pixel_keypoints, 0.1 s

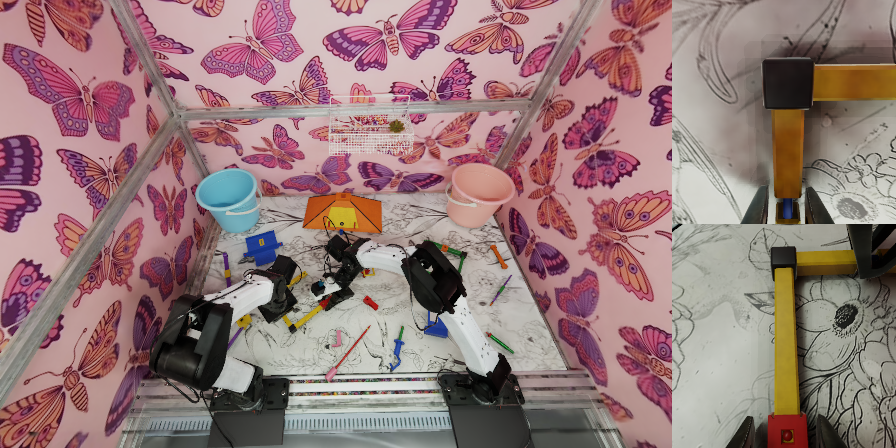R -37 257 893, -55 80 26, -62 -59 51, 34. L -175 278 878, -7 54 84, 78 -50 38, 20. Camera 872, -2 -63 -78

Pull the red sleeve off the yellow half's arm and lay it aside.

R509577500493626503485612497 L441613500449626498441636502
